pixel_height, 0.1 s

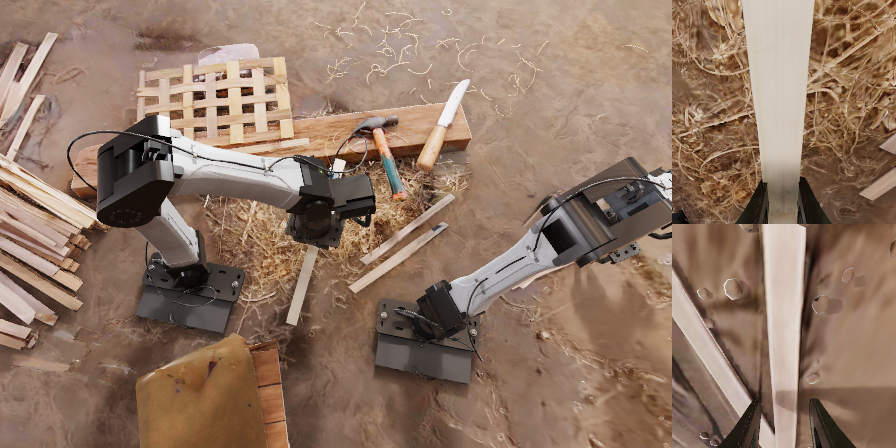R 549 845 323, 1 100 -1, 38 -1 -93, 36. L -24 810 333, 0 100 10, 96 2 -27, 21. Camera 872, 2 91 41, 100 -2 0

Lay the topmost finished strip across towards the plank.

R590251016499501502499 L329252050492493500479
